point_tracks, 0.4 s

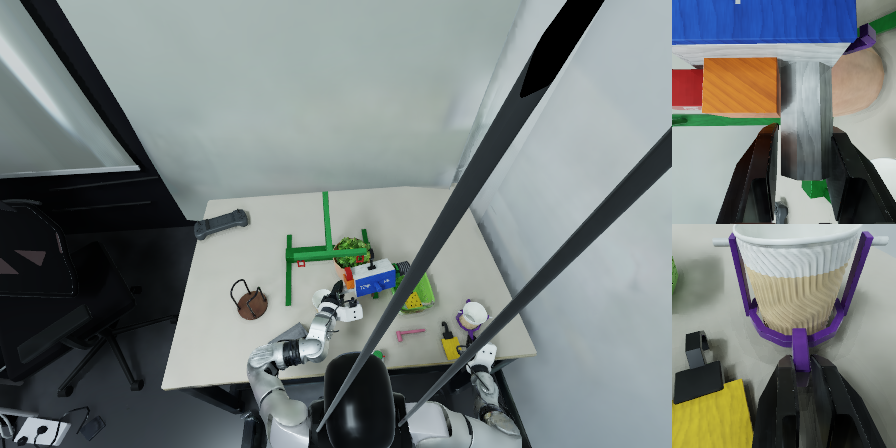R 431 368 979, 16 -55 82, 98 15 -9, 9. L 18 192 935, 31 -52 80, 10 85 52, 24. Camera 1023, -1 -62 -78
0: (479.3, 374.7, 0.880)
1: (466.3, 338.1, 0.980)
2: (475.5, 339.8, 0.978)
10: (328.9, 316.9, 0.840)
11: (342.4, 292.2, 0.947)
12: (341.1, 281.5, 0.924)

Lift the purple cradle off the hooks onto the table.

0: (480.7, 378.2, 0.883)
1: (465.9, 342.2, 0.986)
2: (479.2, 344.8, 0.982)
10: (328.8, 316.9, 0.840)
11: (342.0, 289.4, 0.941)
12: (341.4, 284.5, 0.930)
